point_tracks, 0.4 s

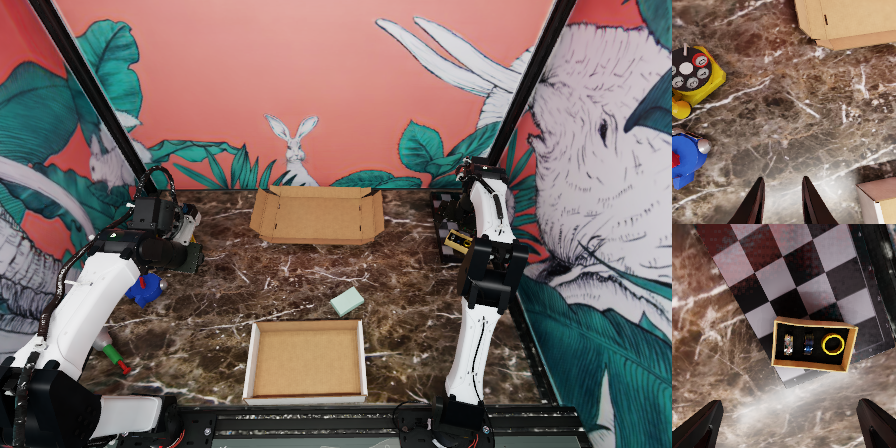R 344 20 968, 6 51 86, 88 38 -29, 93. L -334 81 808, 7 17 98, 99 13 -10, 29. Camera 870, 0 -64 -77
0: (468.4, 207.9, 0.865)
1: (437.5, 223.6, 0.984)
2: (476.5, 239.0, 0.951)
10: (166.9, 253.8, 0.690)
11: (205.1, 259.8, 0.805)
12: (185.6, 256.8, 0.810)

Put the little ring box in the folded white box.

0: (473.7, 207.6, 0.870)
1: (443.9, 222.9, 0.991)
2: (482.7, 239.5, 0.953)
10: (166.9, 253.9, 0.690)
11: (205.3, 259.8, 0.805)
12: (185.4, 256.9, 0.810)
